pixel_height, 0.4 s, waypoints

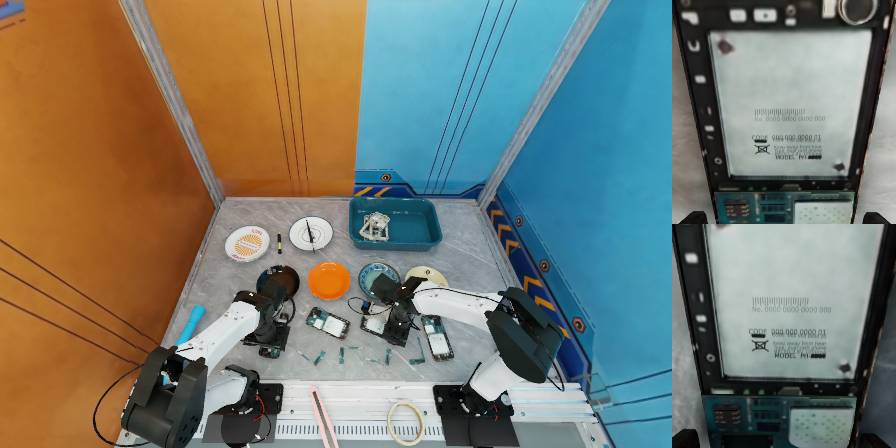R 186 856 302, 1 100 -1, 40 1 91, 70. L -191 855 266, -1 100 -2, 99 0 -14, 71. Camera 874, 0 76 65, 100 0 0

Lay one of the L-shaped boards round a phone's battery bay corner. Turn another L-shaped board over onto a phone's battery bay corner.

R386309129501500500499 L269314130501500500501
